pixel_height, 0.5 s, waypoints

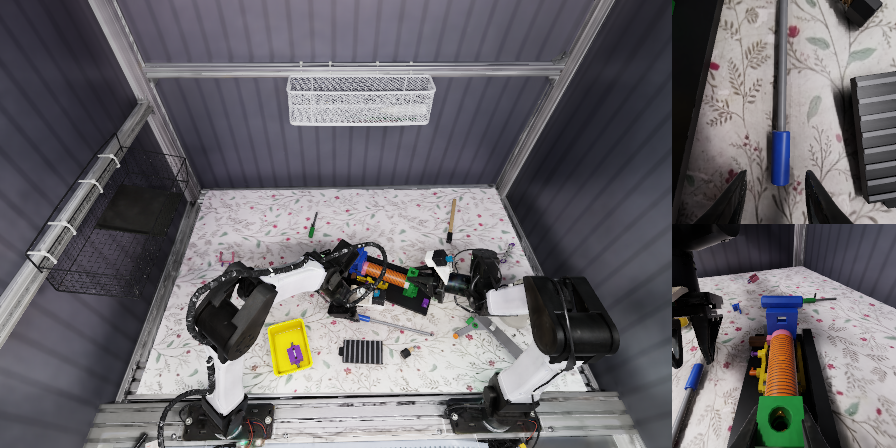R 214 780 454, -89 25 39, 40 0 92, 28. L 57 838 373, 48 87 -10, -23 2 -97, 43. Camera 872, 0 78 63, 100 0 0

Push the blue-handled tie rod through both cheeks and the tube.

R413275093502498500472 L359316017498501502499
